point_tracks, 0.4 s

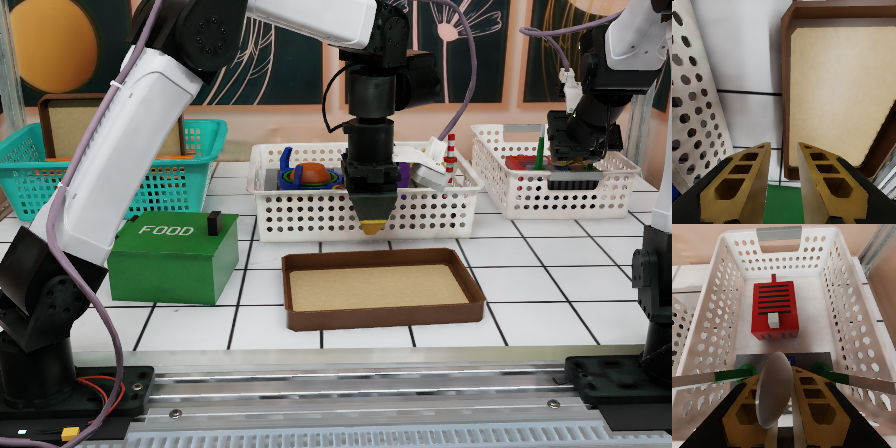R 362 -102 1106, -1 39 92, 100 1 0, 8. L 43 -3 918, 0 93 36, 8 36 -93, 23. Camera 403, 0 -93 -37
0: (593.3, 117.8, 0.996)
1: (558.3, 158.5, 1.106)
2: (576.1, 158.7, 1.106)
10: (370.6, 131.4, 0.875)
11: (371.3, 227.7, 0.899)
12: (367.1, 215.9, 0.938)

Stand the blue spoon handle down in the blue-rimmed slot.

0: (590.9, 120.3, 0.999)
1: (558.4, 160.1, 1.109)
2: (571.1, 160.3, 1.109)
10: (370.7, 131.3, 0.875)
11: (371.3, 227.5, 0.899)
12: (367.2, 215.8, 0.938)
